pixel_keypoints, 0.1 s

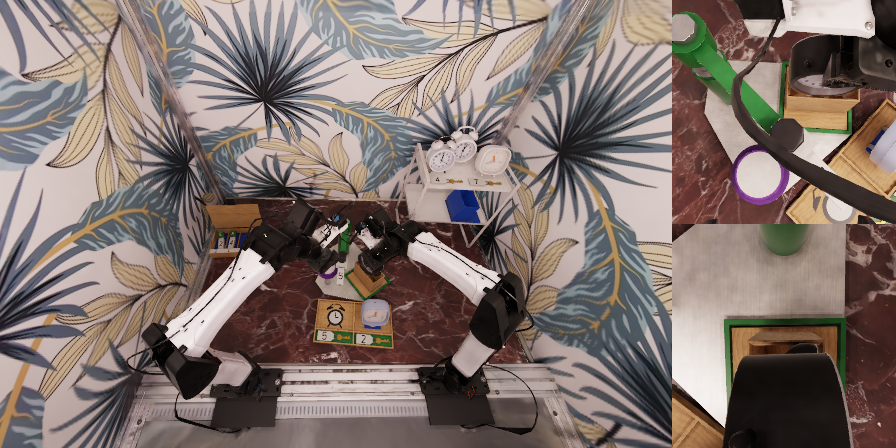R 119 118 838, -21 36 91, 82 -44 36, 42. L -22 79 704, 45 19 87, 64 61 -46, 61. Camera 887, 3 -62 -79

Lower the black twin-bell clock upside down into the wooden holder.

R549541510530561512541550506 L468535500500555503484529497
